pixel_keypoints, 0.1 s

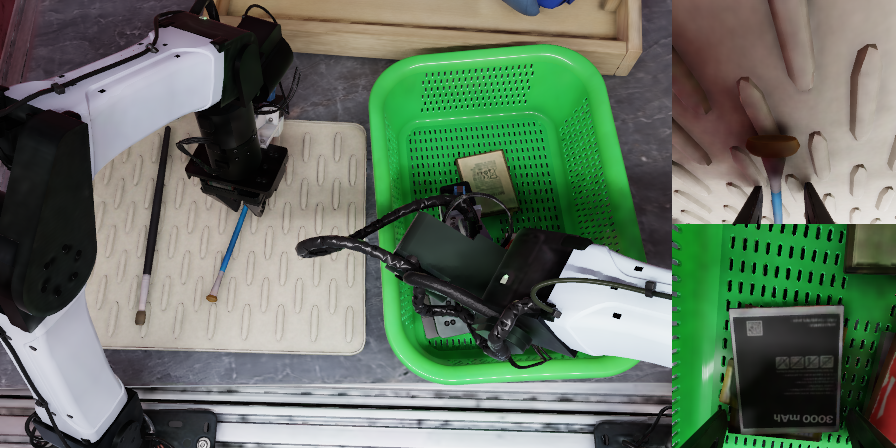R 149 79 683, 5 9 99, 97 -22 -3, 80. L -110 -25 751, 2 54 84, 95 24 -18, 29. Camera 705, -8 -34 -94

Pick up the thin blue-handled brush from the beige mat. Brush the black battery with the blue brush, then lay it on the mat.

R652608500601612499661593501 L396377503420472507404466500
